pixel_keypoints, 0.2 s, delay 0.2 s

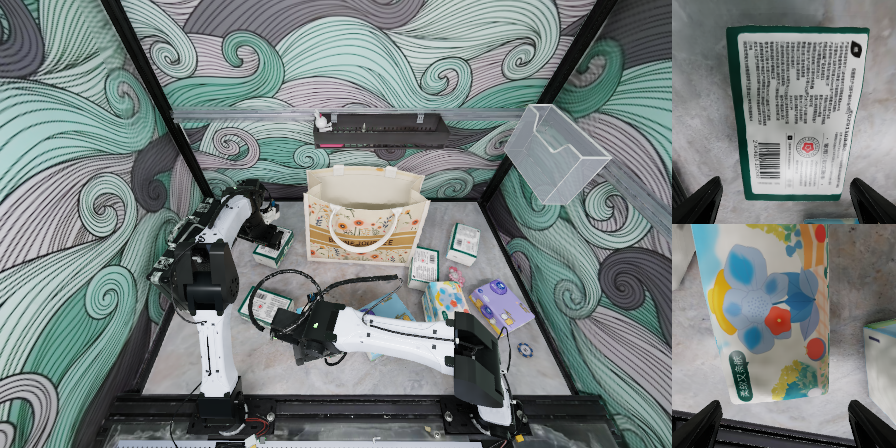R -31 310 678, -2 49 87, 97 -21 14, 94. L -237 66 886, 4 56 83, 94 26 -22, 93. Camera 802, 0 -65 -76

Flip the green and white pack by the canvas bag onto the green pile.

R487669483463687483509668489 L420499500446537499415521501
